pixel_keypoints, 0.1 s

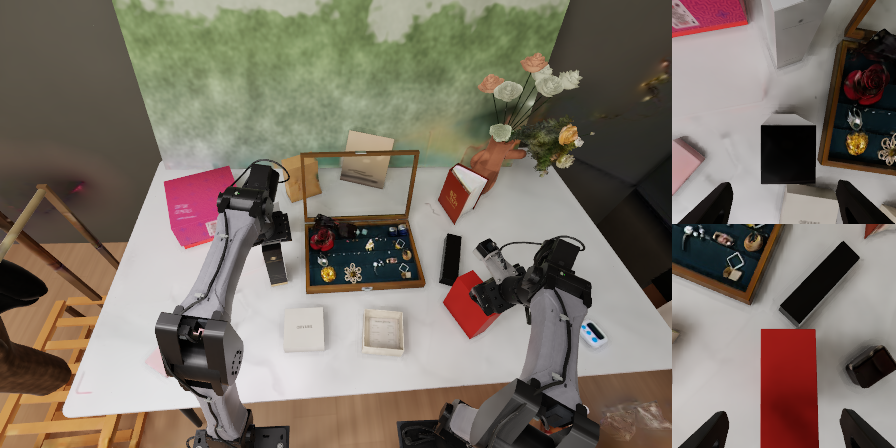R 358 151 771, -13 15 98, 90 -40 18, 77. L -171 33 806, -8 27 96, 97 -19 14, 73. Camera 879, 2 -63 -78

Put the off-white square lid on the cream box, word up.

R684599500632609499667581501 L425499498451513499411524498
